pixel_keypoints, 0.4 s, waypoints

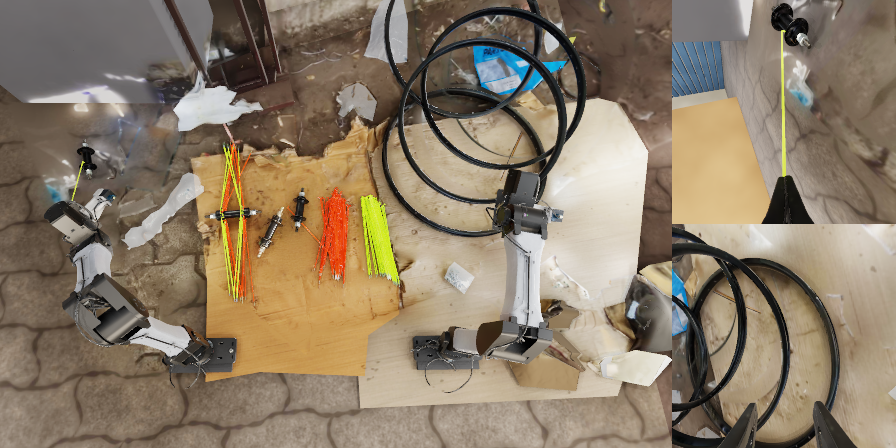R 458 -42 992, 39 -12 91, -8 98 16, 41. L -755 -37 1059, -70 -38 61, 31 61 73, 2. Camera 1170, 2 -31 -95

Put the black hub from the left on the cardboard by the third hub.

R670485506670462508666501507 L253531486240507482237503487
